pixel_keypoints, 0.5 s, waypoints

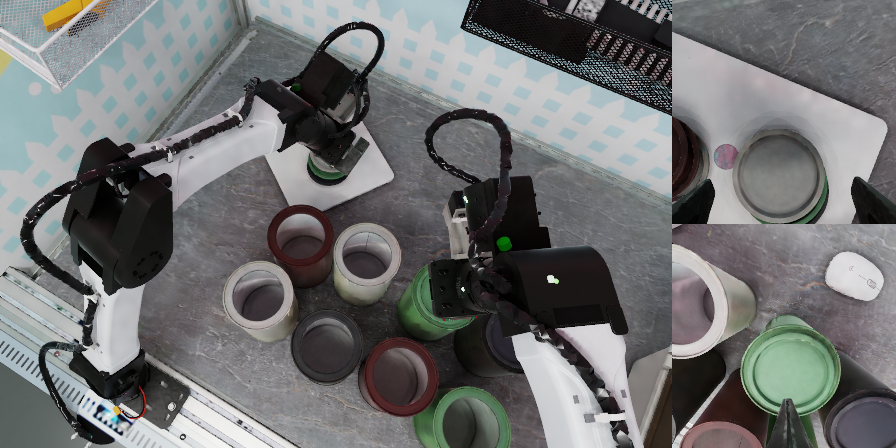R 158 84 579, -3 15 99, 100 -8 5, 0. L -1 -153 796, 29 -3 96, 77 60 -21, 99. Camera 762, 2 -37 -93

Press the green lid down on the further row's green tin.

R651592500610593500624592500 L476361502524407501473352503
